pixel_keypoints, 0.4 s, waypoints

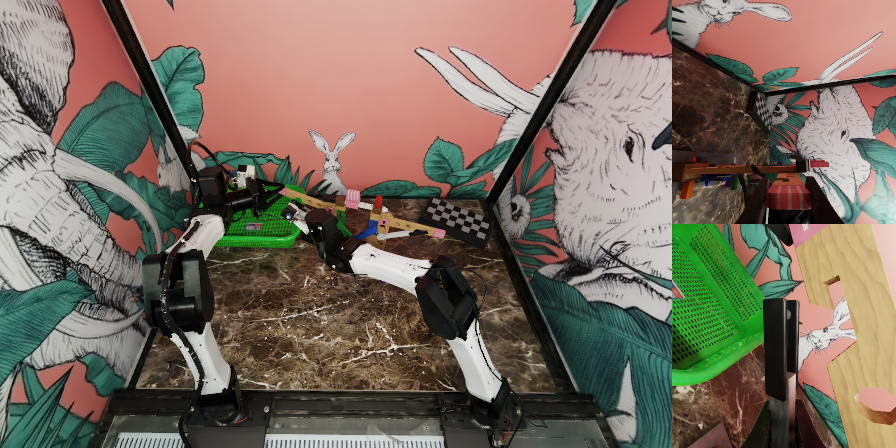R -68 -29 901, -27 -51 82, 57 -77 -28, 15. L -160 -96 856, 86 -29 43, 22 -56 -80, 26. Camera 879, 1 -64 -77

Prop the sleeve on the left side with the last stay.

R487518499475490497480482501 L403467498444447511444454486
